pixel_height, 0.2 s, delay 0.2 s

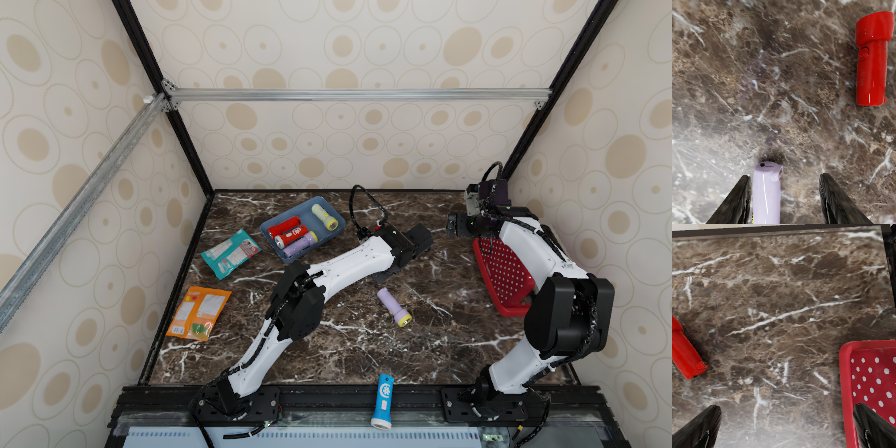R 388 707 561, 2 83 56, 100 0 -4, 93. L 133 760 454, -5 91 41, 82 -19 54, 46. Camera 879, 0 78 63, 100 -1 0

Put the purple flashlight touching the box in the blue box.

R464228172500500500500 L392288113494500508499
